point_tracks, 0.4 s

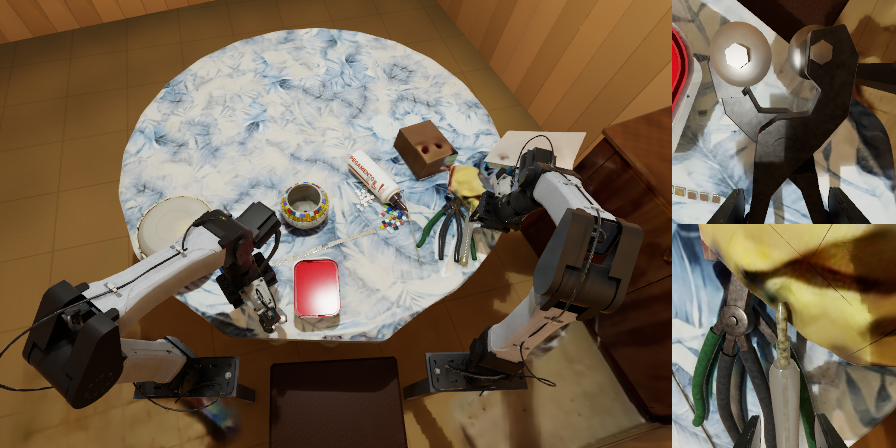R 352 -6 928, -28 28 92, 92 35 18, 34. L -172 151 805, 6 57 82, -81 50 -29, 51. Camera 867, 2 -46 -89
0: (513.5, 205.7, 0.818)
1: (469.4, 217.5, 0.923)
2: (487.8, 225.2, 0.932)
10: (240.7, 267.8, 0.706)
11: (241.0, 303.9, 0.794)
12: (269.9, 285.4, 0.815)

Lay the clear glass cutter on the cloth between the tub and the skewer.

0: (511.1, 206.3, 0.825)
1: (467.6, 218.2, 0.930)
2: (485.6, 225.6, 0.939)
10: (242.5, 268.9, 0.715)
11: (243.5, 302.5, 0.805)
12: (268.3, 287.5, 0.822)
